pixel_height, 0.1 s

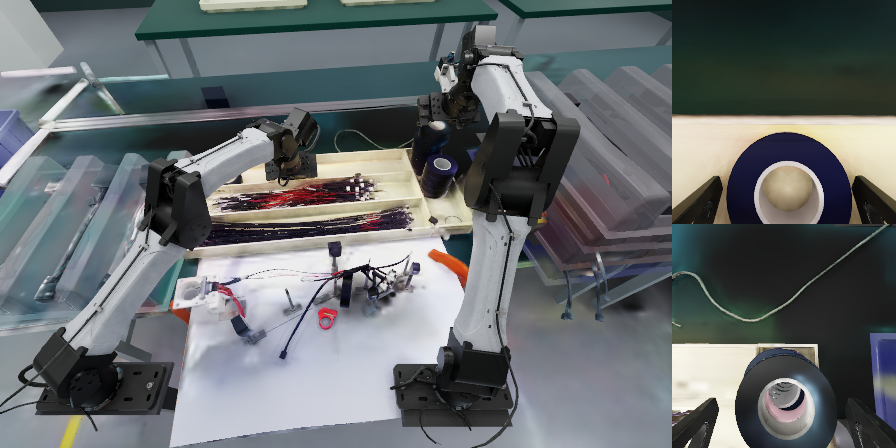R 261 443 653, -6 83 56, 99 0 10, 94. L -125 599 623, -6 86 51, 99 0 11, 94. Camera 626, 0 81 59, 100 0 0

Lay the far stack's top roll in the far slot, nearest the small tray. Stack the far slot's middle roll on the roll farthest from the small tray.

R437125169497500500501 L293172030501500500501
